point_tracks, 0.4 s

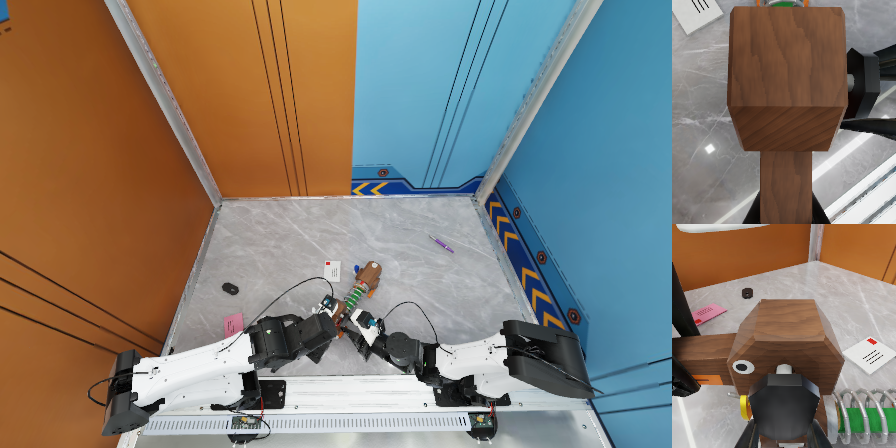R 34 282 772, -78 -28 56, 59 -63 51, 31. L -41 297 745, 32 22 92, 81 45 -39, 22. Camera 892, -2 -63 -78
0: (385.6, 347.3, 0.705)
1: (342.7, 332.1, 0.759)
2: (353.1, 317.3, 0.785)
10: (301.6, 341.5, 0.635)
11: (327.1, 338.4, 0.737)
12: (314.8, 329.1, 0.754)

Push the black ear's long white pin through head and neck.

0: (381.0, 343.7, 0.707)
1: (341.5, 324.3, 0.768)
2: (345.6, 318.5, 0.779)
10: (303.0, 341.8, 0.633)
11: (326.3, 337.3, 0.738)
12: (320.6, 332.7, 0.746)
